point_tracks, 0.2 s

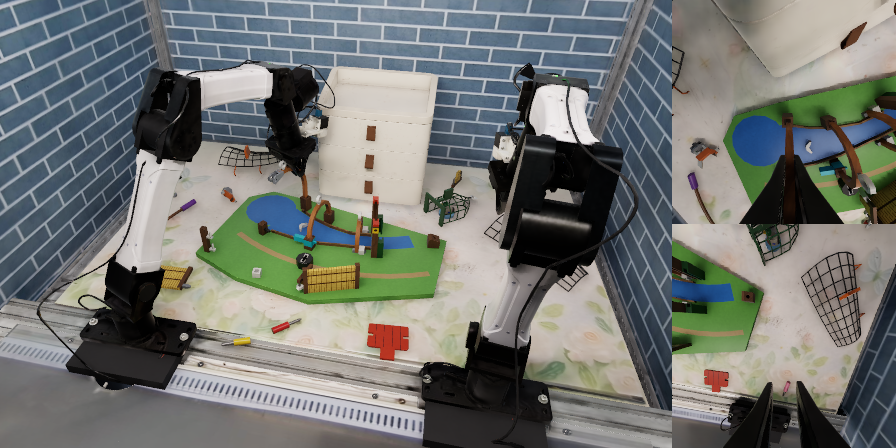R 312 -31 846, -1 61 79, 100 -3 4, 24. L -87 -124 1081, 16 64 75, 76 40 -51, 9. Camera 704, 0 -79 -62
0: (530.4, 159.7, 0.751)
1: (495.9, 207.5, 0.845)
2: (519.6, 206.8, 0.847)
10: (286.1, 129.5, 0.991)
11: (303.0, 172.7, 1.074)
12: (294.1, 168.5, 1.088)

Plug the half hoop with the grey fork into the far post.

0: (530.4, 159.5, 0.751)
1: (495.8, 207.4, 0.845)
2: (519.7, 206.6, 0.847)
10: (285.6, 130.9, 0.994)
11: (301.7, 172.7, 1.080)
12: (295.4, 169.9, 1.090)
